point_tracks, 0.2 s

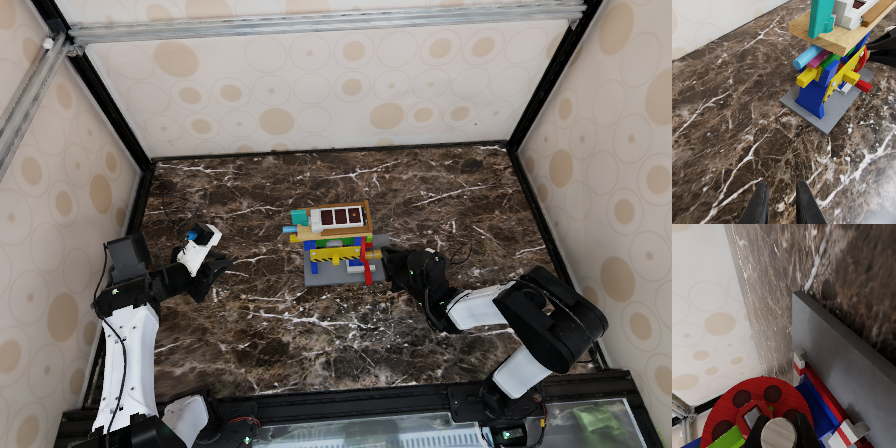R 122 73 973, -42 -44 79, 0 87 48, 15. L -233 77 814, 59 -23 77, 72 58 -38, 19. Camera 927, 0 -54 -84
0: (413.8, 280.5, 0.877)
1: (386.0, 247.5, 0.964)
2: (385.1, 259.5, 0.981)
10: (169.9, 281.4, 0.721)
11: (229.0, 267.2, 0.807)
12: (217.4, 255.6, 0.821)

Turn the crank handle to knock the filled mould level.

0: (408.5, 285.6, 0.880)
1: (377.4, 254.4, 0.963)
2: (376.8, 265.6, 0.979)
10: (170.0, 281.4, 0.721)
11: (229.1, 267.2, 0.807)
12: (217.5, 255.6, 0.821)
